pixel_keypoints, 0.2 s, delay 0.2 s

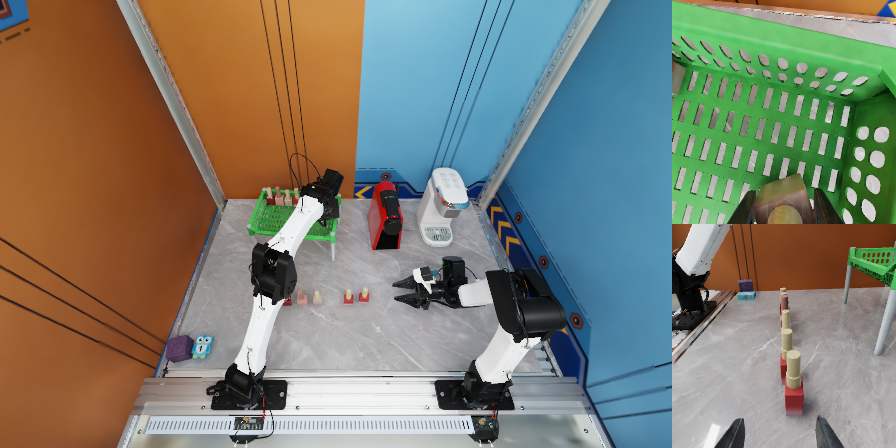R 191 210 859, -100 5 7, 1 -75 66, 42. L -46 -35 1000, -5 15 99, 99 -8 7, 34. Camera 892, -1 -64 -77

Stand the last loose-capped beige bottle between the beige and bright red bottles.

R595601517557614521555591513 L487473460489484463483485465
